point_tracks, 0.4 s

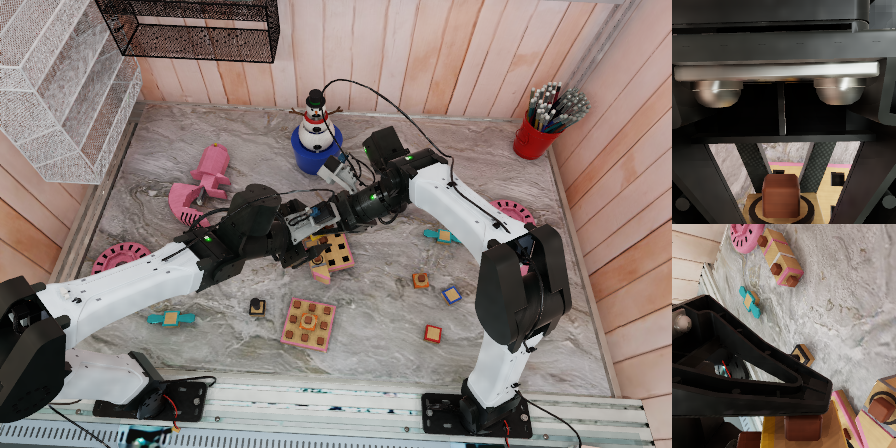R -26 10 782, -81 43 39, 44 3 90, 42. L -32 12 788, 68 -11 72, 37 91 -21, 65. Camera 853, 2 -50 -86
0: (376.4, 200.1, 0.736)
1: (314.3, 228.6, 0.754)
2: (329.8, 229.4, 0.810)
10: (268.5, 239.1, 0.701)
11: (327.1, 250.8, 0.779)
12: (311.0, 210.2, 0.797)

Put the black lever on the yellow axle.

0: (378.0, 200.1, 0.738)
1: (317.2, 228.2, 0.760)
2: (329.4, 229.2, 0.805)
10: (244.0, 243.9, 0.669)
11: (307.0, 257.1, 0.747)
12: (291.4, 214.7, 0.766)
